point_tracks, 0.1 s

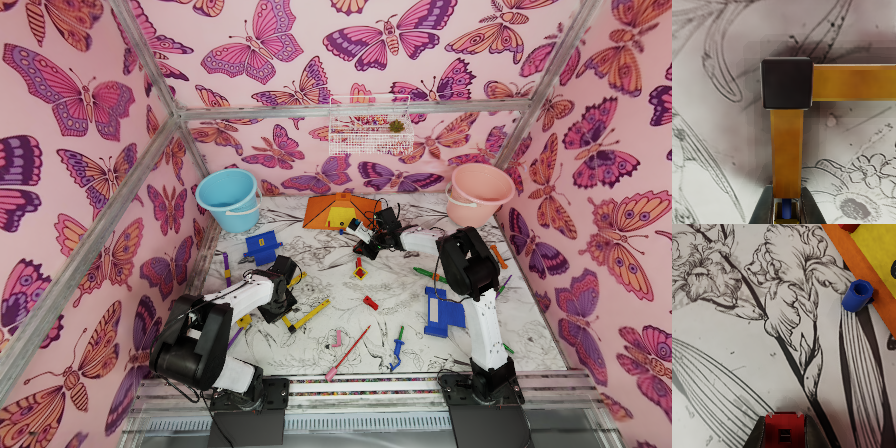R 78 90 1019, -62 25 75, 45 -67 60, 20. L -176 279 877, -7 54 84, 77 -50 39, 14. Camera 872, -2 -63 -78
0: (381.3, 241.6, 0.929)
1: (355.0, 252.3, 1.007)
2: (359.3, 244.6, 1.030)
10: (276.0, 300.5, 0.777)
11: (284.7, 309.0, 0.884)
12: (275.6, 315.7, 0.870)

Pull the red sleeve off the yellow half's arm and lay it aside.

0: (380.5, 241.7, 0.937)
1: (354.0, 250.1, 1.016)
2: (357.9, 243.2, 1.037)
10: (276.0, 300.5, 0.777)
11: (282.9, 310.3, 0.881)
12: (277.5, 314.3, 0.873)
